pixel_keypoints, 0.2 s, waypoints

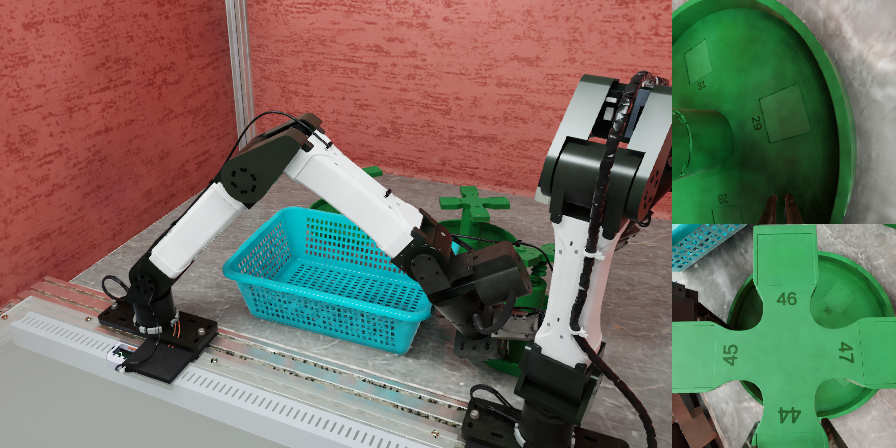R 344 56 833, -40 71 58, 73 -13 67, 32. L 255 189 867, 57 55 61, -25 83 -50, 6. Camera 618, -1 -87 -49

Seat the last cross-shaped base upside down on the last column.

R786469498727561507733558482 L624647516652709521653690518
